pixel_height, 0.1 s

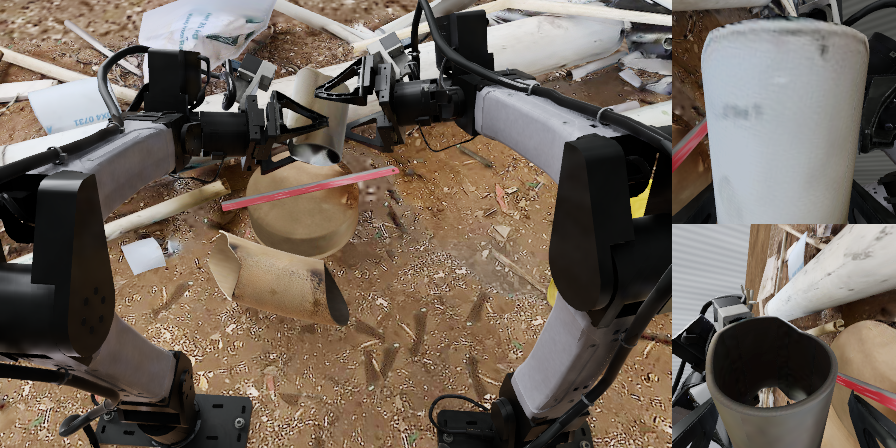R 0 486 500, -94 30 16, 32 93 17, 91. L -35 495 463, 96 23 19, 27 -92 -27, 82. Camera 699, 0 84 54, 100 0 0

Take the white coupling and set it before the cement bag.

R336113213500500500501 L319142200493495502489
